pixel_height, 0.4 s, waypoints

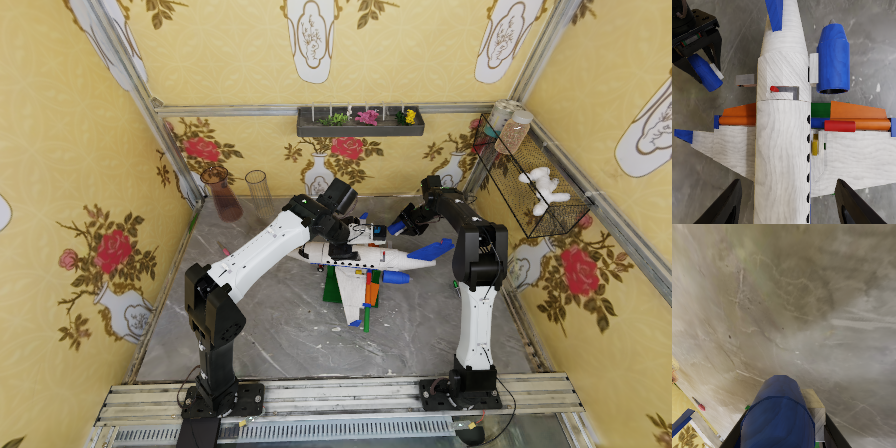R 226 765 624, -48 84 24, 63 53 -57, 43. L 55 613 429, 51 84 19, -10 27 -96, 62. Camera 849, 0 77 64, 100 0 0

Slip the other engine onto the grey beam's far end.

R399225123476524530486 L367251261535490504499
